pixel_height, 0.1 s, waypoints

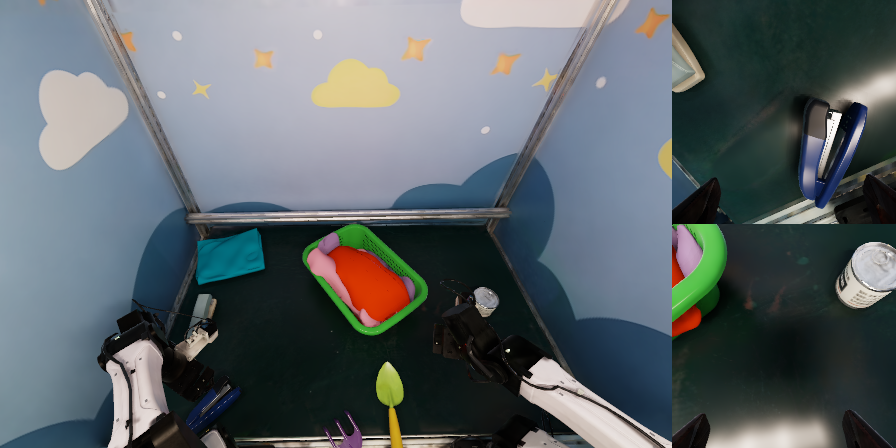R 299 725 314, 11 80 59, 99 -3 -14, 86. L -346 741 230, 8 99 14, 88 0 -47, 98. Camera 849, -1 71 70, 100 1 0

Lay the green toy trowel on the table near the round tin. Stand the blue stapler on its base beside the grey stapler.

R456349113498510497499 L198383102502508497501
